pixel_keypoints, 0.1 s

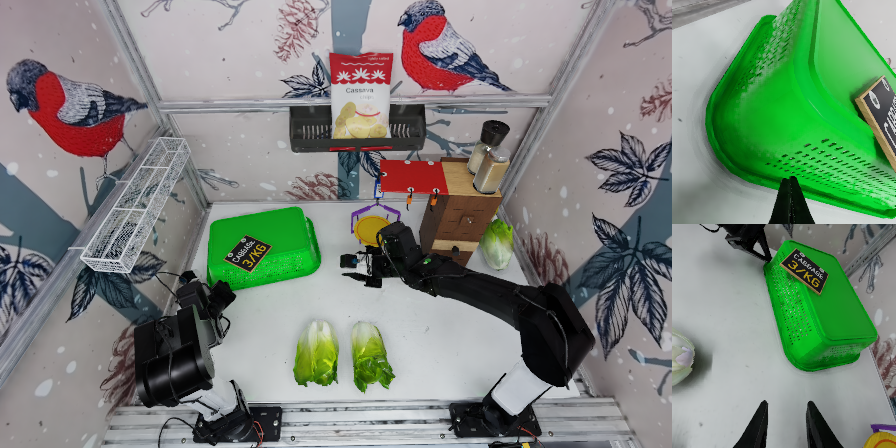R 30 119 834, -79 13 60, 5 -96 27, 28. L -334 188 939, -1 -33 95, 71 -67 -22, 0. Camera 884, -1 -66 -75

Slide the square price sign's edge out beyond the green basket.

R567558475524576469525554473 L376624511392587510388593510
